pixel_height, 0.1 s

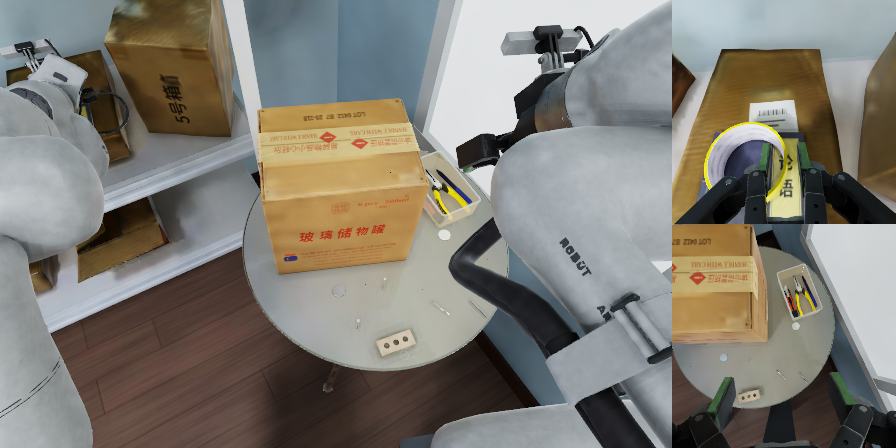R 226 440 390, -7 88 47, 99 0 15, 91. L -567 634 719, -37 58 73, 89 0 45, 30. Camera 838, 1 84 55, 100 -1 0

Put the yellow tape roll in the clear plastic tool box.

L068102198500500500499
